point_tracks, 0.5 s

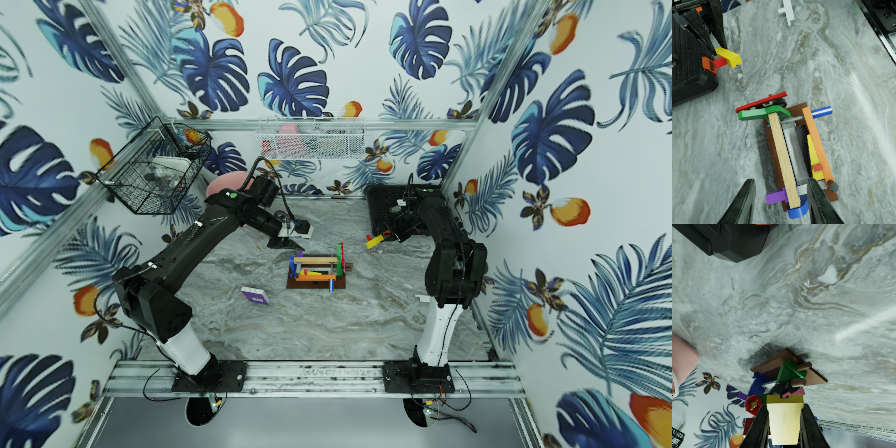R 169 49 817, -54 47 70, 52 84 -17, 23. L -103 57 673, 67 47 57, -24 87 -44, 38. Camera 808, 0 -63 -78
0: (406.4, 221.8, 0.734)
1: (378.5, 232.5, 0.821)
2: (384.8, 242.3, 0.814)
10: (268.8, 223.9, 0.605)
11: (299.2, 251.3, 0.661)
12: (305.0, 234.2, 0.686)

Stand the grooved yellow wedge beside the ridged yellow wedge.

0: (406.3, 211.3, 0.728)
1: (376.4, 221.6, 0.808)
2: (379.4, 225.9, 0.811)
10: (269.4, 224.0, 0.608)
11: (299.7, 251.6, 0.661)
12: (305.7, 234.3, 0.687)
